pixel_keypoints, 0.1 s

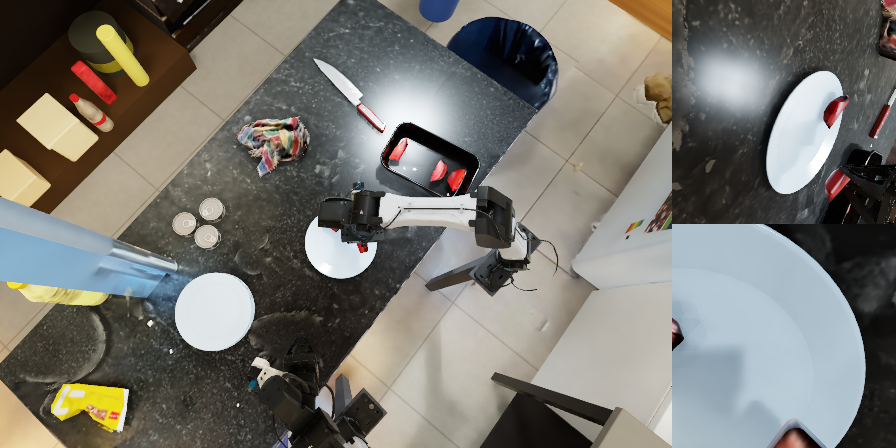R 63 28 1081, 1 22 98, 100 -5 0, 28. L -78 267 944, -6 -60 80, -7 -80 -60, 19. Camera 1143, 0 -23 -97

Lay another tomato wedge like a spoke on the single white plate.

R517521492508535492523533493 L466746500465665498467683502
